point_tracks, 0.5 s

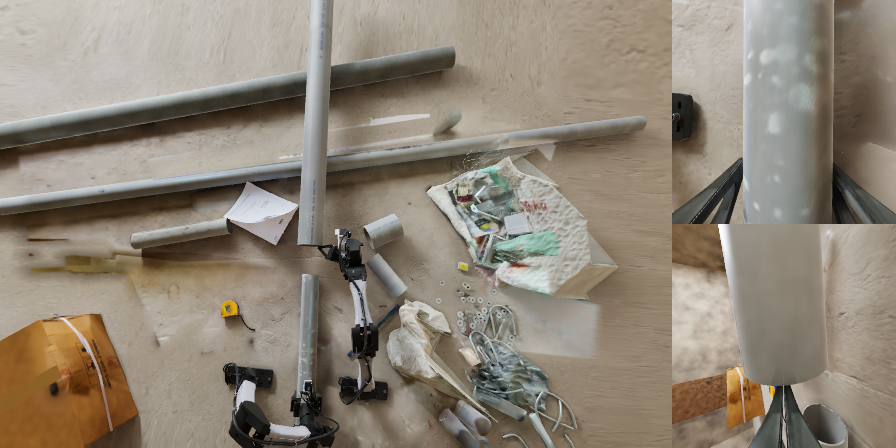R -67 105 1340, -83 -30 48, 42 25 87, 0. L -128 711 1287, -13 -21 97, 99 6 15, 77. Camera 1459, 0 -23 -97
0: (343.6, 257.5, 1.283)
1: (319.6, 247.6, 1.331)
2: (321.7, 248.4, 1.349)
10: (306.7, 416.9, 1.170)
11: (317.2, 393.2, 1.294)
12: (293.9, 393.7, 1.279)

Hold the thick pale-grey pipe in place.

0: (343.6, 257.6, 1.282)
1: (319.6, 247.6, 1.331)
2: (321.7, 248.4, 1.349)
10: (306.4, 417.6, 1.167)
11: (319.7, 392.6, 1.289)
12: (292.9, 393.0, 1.277)
